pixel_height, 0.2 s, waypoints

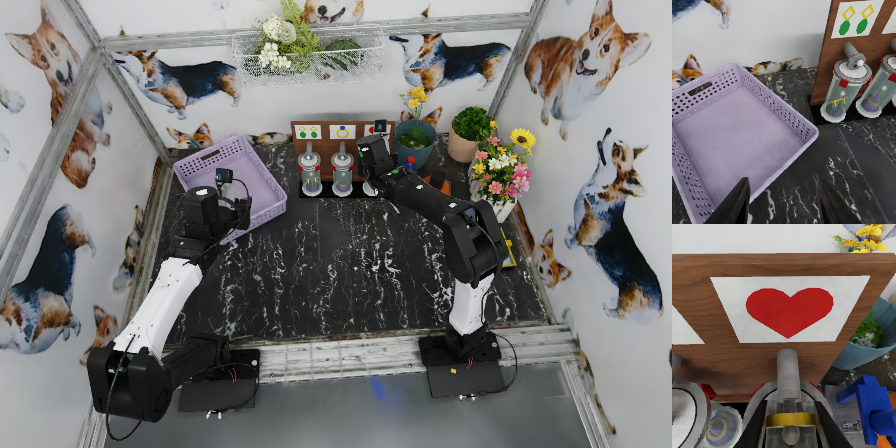R 98 780 709, 3 50 87, 100 0 -4, 30. L -258 736 530, 15 47 87, 99 0 -17, 46. Camera 977, -2 85 52, 100 2 0

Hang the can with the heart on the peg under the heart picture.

R377155193499500500488 L240199241500500500501
